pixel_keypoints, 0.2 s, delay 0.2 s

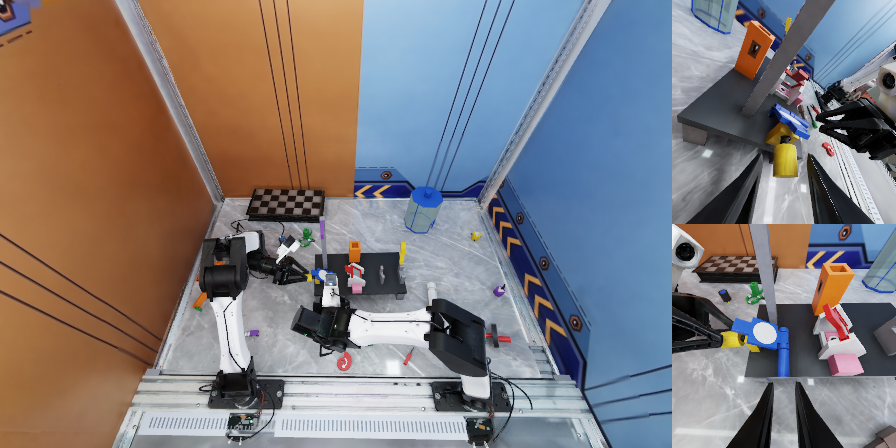R -13 220 850, -1 -31 95, 100 -2 0, 21. L -105 167 911, 96 27 8, 2 23 -97, 46. Camera 897, -1 -64 -77

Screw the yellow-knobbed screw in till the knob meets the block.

R496645500491608500502607500 L432563500467582505469572495
